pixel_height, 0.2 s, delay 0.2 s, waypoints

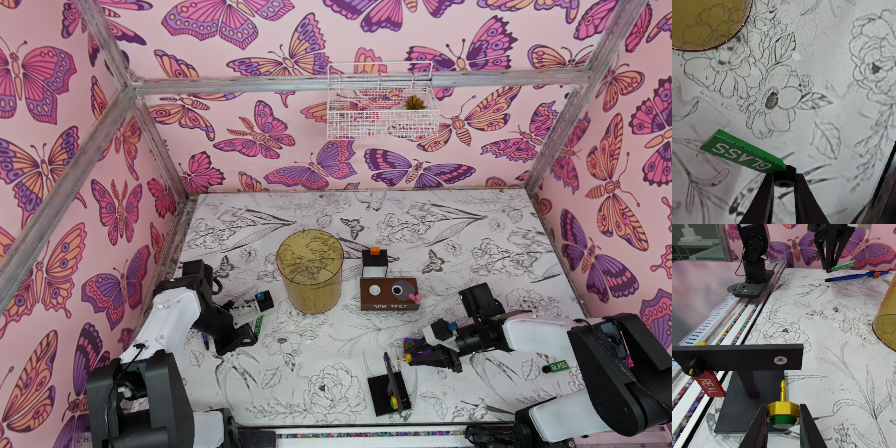R 152 791 279, -94 29 -19, -19 1 98, 21. L -208 796 324, 42 90 6, 42 -14 -90, 15. Camera 887, -1 77 64, 100 2 0

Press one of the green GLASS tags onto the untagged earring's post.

R413356096500501500490 L272349099515503479494
